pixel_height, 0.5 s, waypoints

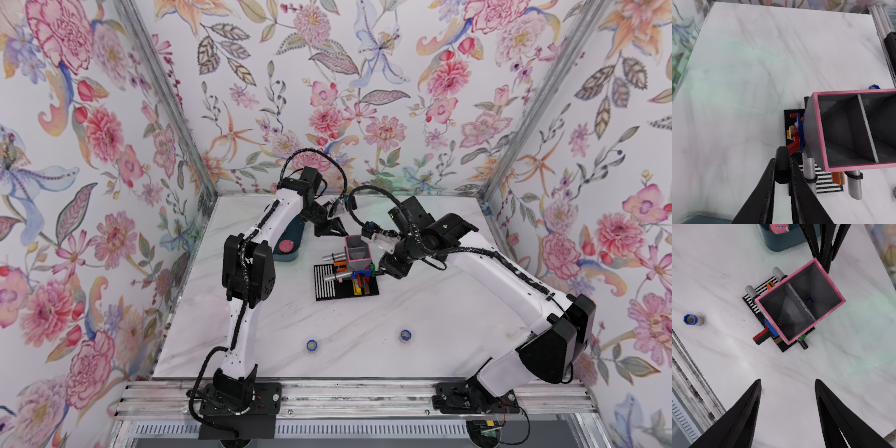R 143 658 410, -32 90 29, 51 -9 86, 55. L 23 708 549, 67 74 1, 6 -4 -100, 16. Camera 882, 1 77 63, 100 -1 0

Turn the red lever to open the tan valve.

R387261223500500500501 L338234164500500502498
